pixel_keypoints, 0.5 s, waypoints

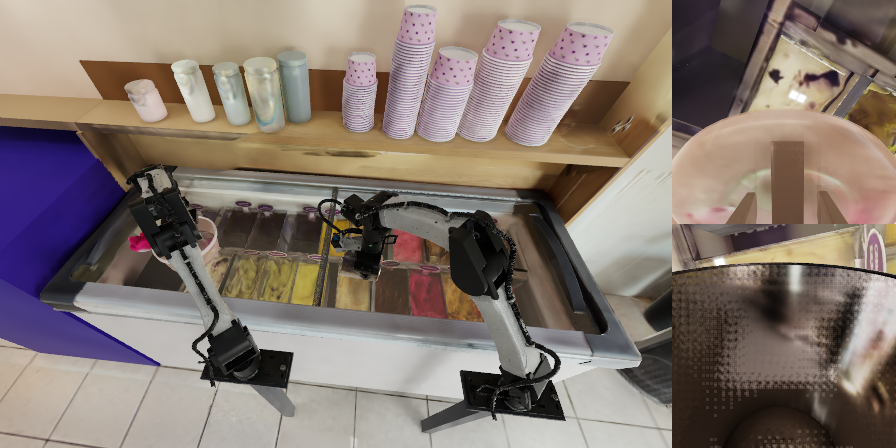R 98 118 849, 0 65 76, 26 -73 62, 94. L -479 47 926, 3 71 70, 94 -27 23, 35. Camera 783, 0 -65 -76

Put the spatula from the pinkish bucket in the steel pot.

R539516468530572484536533466 L339481500359520496352523504
